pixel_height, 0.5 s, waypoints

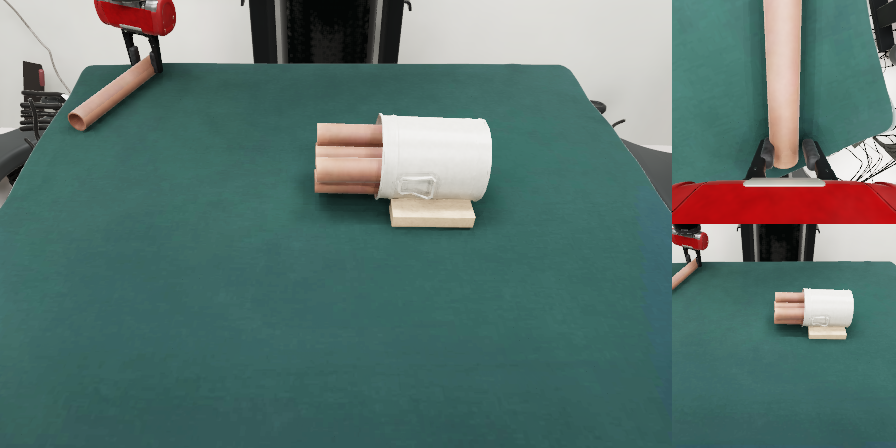R -267 385 753, 0 100 0, -94 -1 34, 26. Camera 404, 2 68 73, 100 -3 0

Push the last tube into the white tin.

R128030083500482499488
